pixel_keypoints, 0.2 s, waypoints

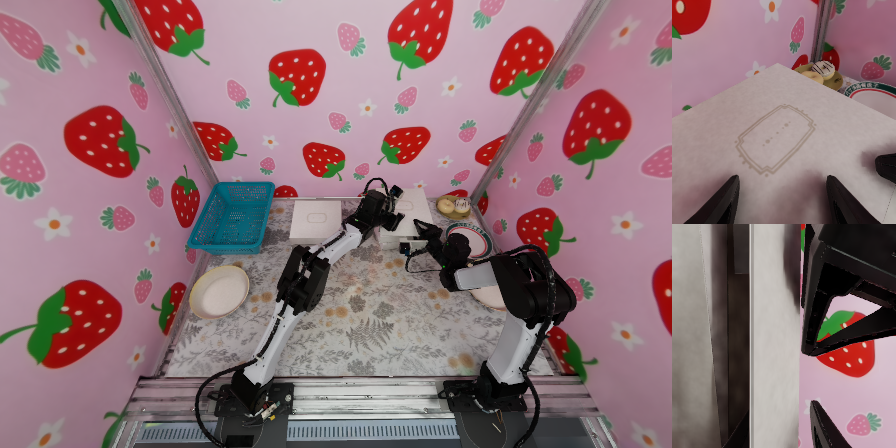R 289 7 866, -38 -65 66, -2 -71 -70, 36. L 218 -46 884, 69 -23 68, 66 58 -48, 64. Camera 798, 0 -64 -77

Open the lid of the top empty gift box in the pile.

R598533509576502497579490502 L540489485567490492551473488
